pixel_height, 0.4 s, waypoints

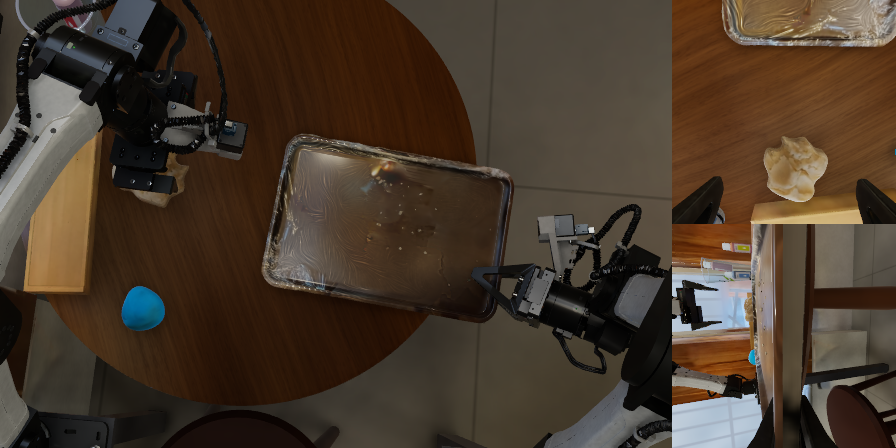R 189 1085 140, -89 24 39, 24 97 -5, 14. L -188 965 277, 22 97 -6, -18 -2 -98, 93. Camera 1091, 0 98 19, 100 0 0

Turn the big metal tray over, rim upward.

R481276002501500501514 L266187092502501509501
